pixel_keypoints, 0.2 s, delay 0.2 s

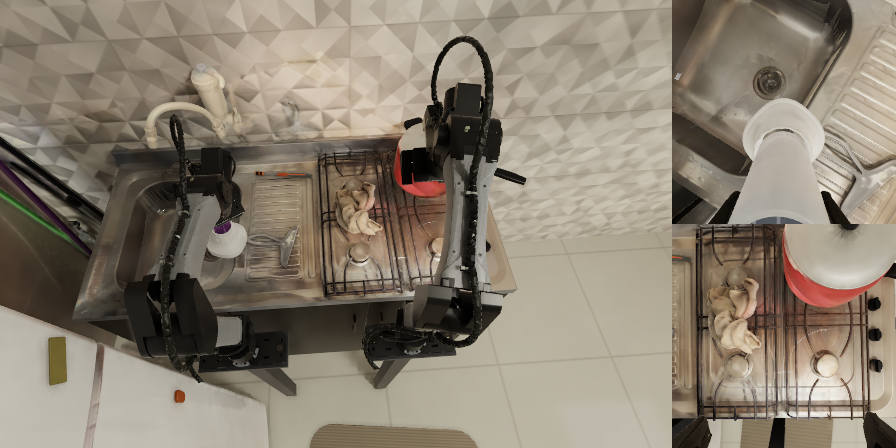R 192 -107 753, -3 6 100, 100 -6 3, 93. L -288 -19 879, -29 17 94, 82 -45 34, 47. Camera 945, -2 -50 -86

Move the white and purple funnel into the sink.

L365477520377483516354498518
